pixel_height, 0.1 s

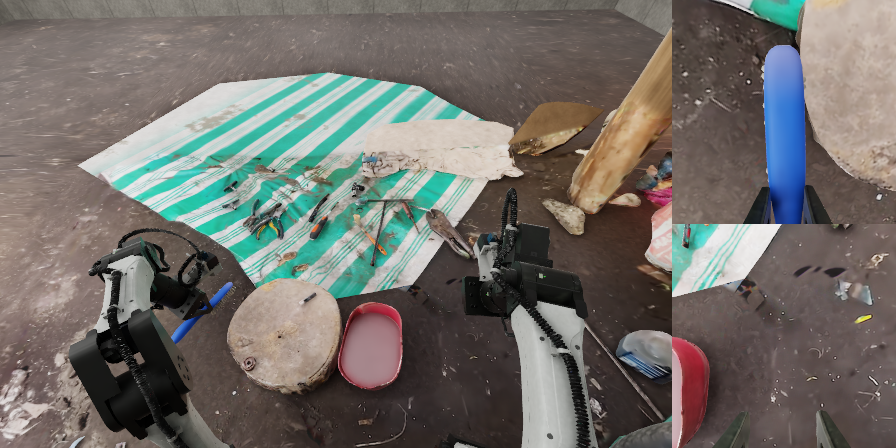R 264 578 325, 2 89 46, 100 1 -7, 40. L -339 691 377, 31 93 20, 81 -14 -57, 20. Camera 813, -2 73 68, 100 3 0

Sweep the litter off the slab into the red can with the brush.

R477298234500500500499 L177298101524530508480
